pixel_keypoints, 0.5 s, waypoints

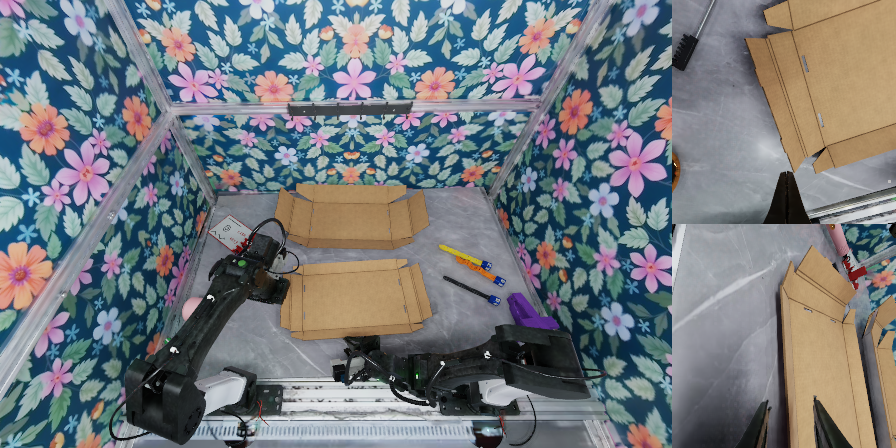R 35 338 818, -65 -10 76, -2 -99 -14, 33. L -166 197 822, 14 42 90, 96 16 -22, 0. Camera 910, -2 -61 -79

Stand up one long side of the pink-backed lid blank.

R535709508503691505503670506 L425590500444606500438604500
